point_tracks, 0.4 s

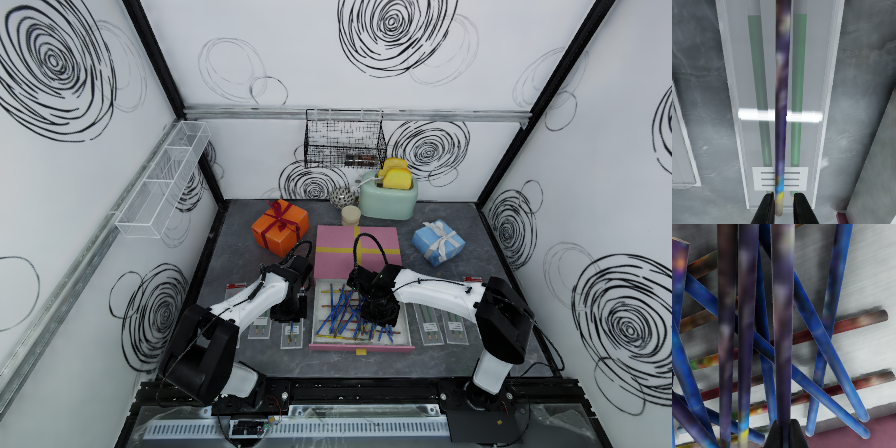R 125 297 832, 0 66 75, 94 26 -23, 6. L -135 289 835, -3 65 76, 100 -1 5, 11. Camera 884, 2 -64 -77
0: (381.8, 304.3, 0.742)
1: (372.8, 319.9, 0.835)
2: (380.9, 322.8, 0.830)
10: (287.7, 301.5, 0.744)
11: (296.9, 318.4, 0.836)
12: (286.8, 318.7, 0.834)

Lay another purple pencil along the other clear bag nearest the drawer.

0: (403.8, 276.1, 0.717)
1: (392.1, 296.1, 0.809)
2: (398.9, 296.6, 0.809)
10: (315.0, 273.6, 0.716)
11: (321.6, 294.1, 0.807)
12: (311.4, 293.9, 0.807)
